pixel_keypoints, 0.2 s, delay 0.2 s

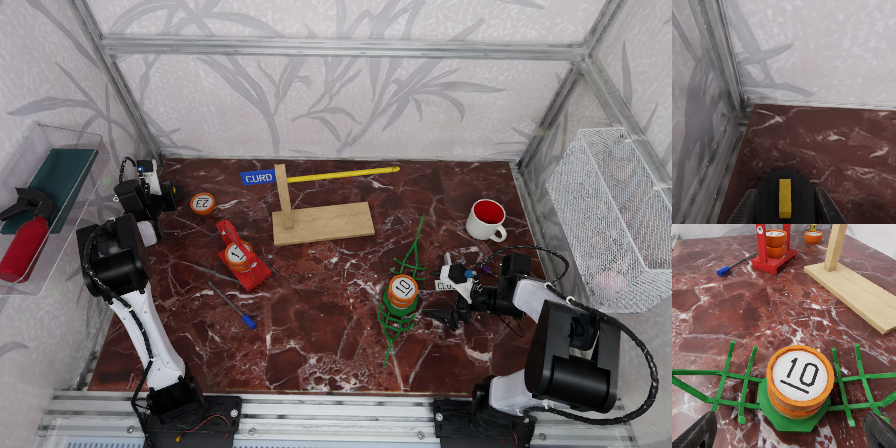R 218 158 913, -88 -3 48, 31 -79 52, 95. L -481 -110 1119, -6 -59 81, 100 -5 4, 35. Camera 945, 1 -57 -82

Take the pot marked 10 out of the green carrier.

R651612500590637492601567499 L316477502341441502318442501
